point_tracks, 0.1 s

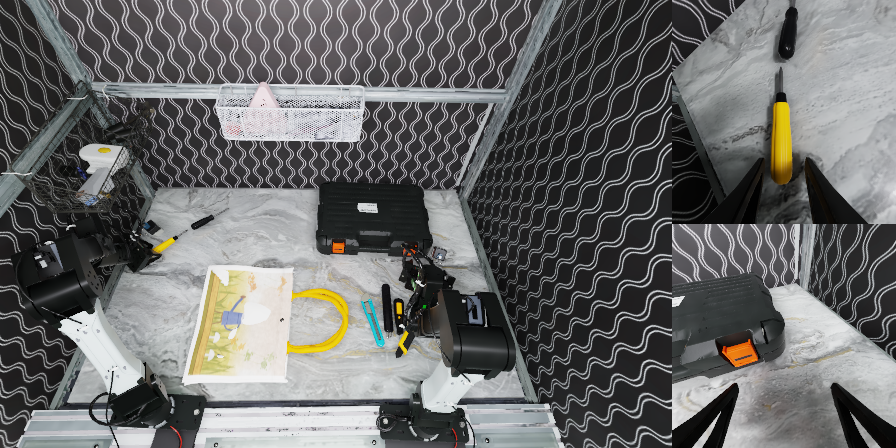R 266 129 973, 28 -41 87, 94 32 -15, 92. L -561 82 1027, 26 0 97, 73 65 -20, 38. Camera 893, 3 -63 -78
0: (425.3, 292.6, 0.869)
1: (408.6, 261.8, 0.981)
2: (446.2, 274.8, 0.964)
10: (118.9, 254.0, 0.911)
11: (159.5, 257.0, 1.021)
12: (147.8, 244.4, 1.033)

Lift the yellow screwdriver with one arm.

10: (122.3, 252.6, 0.922)
11: (161.5, 255.4, 1.033)
12: (149.7, 243.1, 1.043)
